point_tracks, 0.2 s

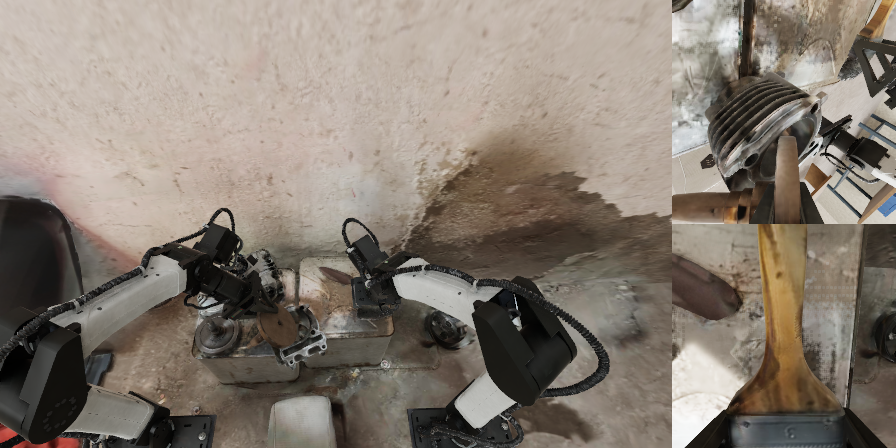R 90 181 838, -4 35 93, 100 -7 7, 65. L -143 191 730, 69 53 50, 72 -60 -36, 12. Camera 815, 2 -62 -78
0: (379.5, 287.2, 0.726)
1: (355.1, 296.9, 0.835)
2: (388.3, 294.2, 0.841)
10: (224.4, 287.0, 0.670)
11: (275.8, 306.8, 0.724)
12: (266.4, 314.1, 0.736)

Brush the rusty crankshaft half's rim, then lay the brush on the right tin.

0: (379.1, 291.2, 0.737)
1: (363.0, 302.0, 0.846)
2: (380.2, 300.7, 0.849)
10: (224.4, 287.0, 0.670)
11: (274.0, 308.2, 0.726)
12: (268.1, 312.8, 0.734)
